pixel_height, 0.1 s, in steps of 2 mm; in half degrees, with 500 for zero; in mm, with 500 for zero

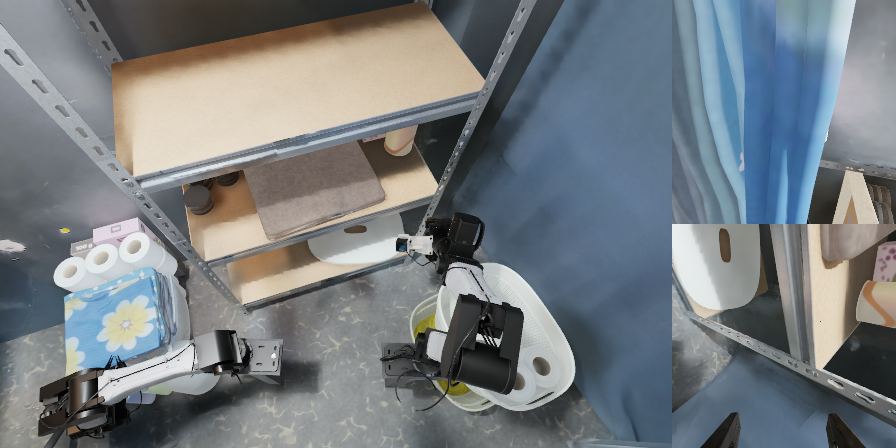R 260 868 448, -9 66 75, -7 -75 65, 55. L -666 1148 155, -34 21 92, -11 -98 19, 10. Camera 1549, 0 88 47, 100 0 0

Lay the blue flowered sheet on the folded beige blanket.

R430230340500500500501 L115358202498500501490
